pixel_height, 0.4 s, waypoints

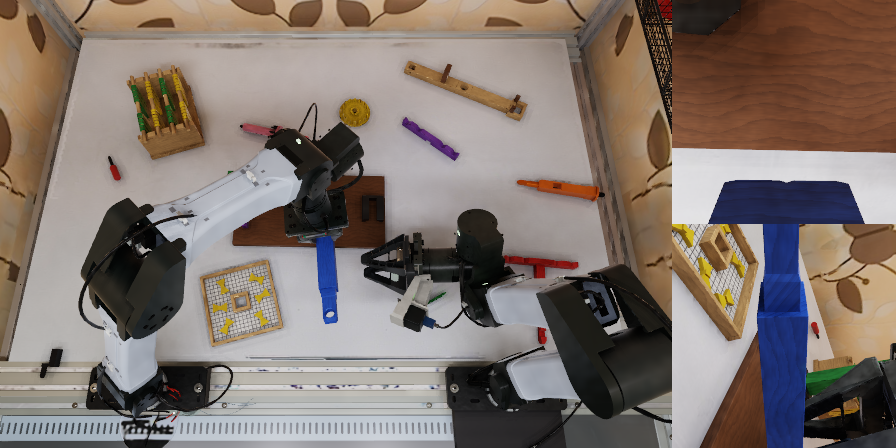R 55 752 186, -98 18 3, -16 -93 34, 37. L -22 780 248, 16 98 -16, 98 -14 13, 30. Camera 856, 0 94 33, 100 0 0

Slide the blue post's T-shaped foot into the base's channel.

R351266100502500499501 L324237075500500500470
